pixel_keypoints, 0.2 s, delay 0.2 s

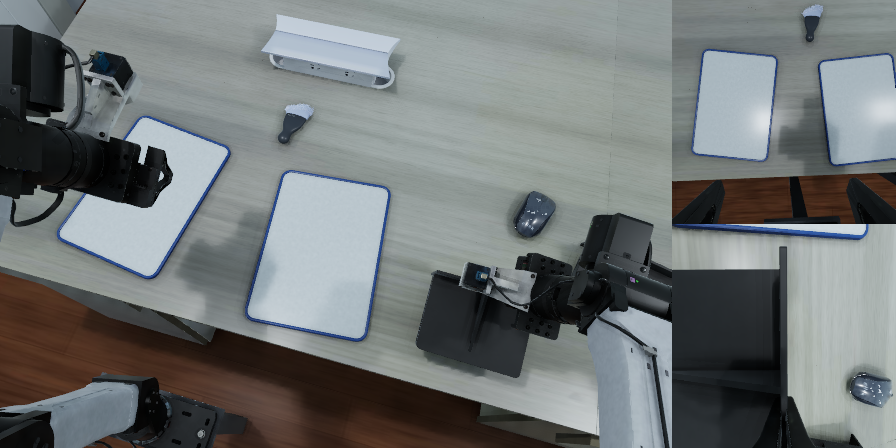R 248 98 701, -27 5 96, 28 -95 12, 4. L -253 -69 586, 13 -4 99, 96 27 -11, 90. Camera 807, 0 -40 -92

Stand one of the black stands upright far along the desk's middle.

R724560510653560498657543500 L282449548369490536312438539
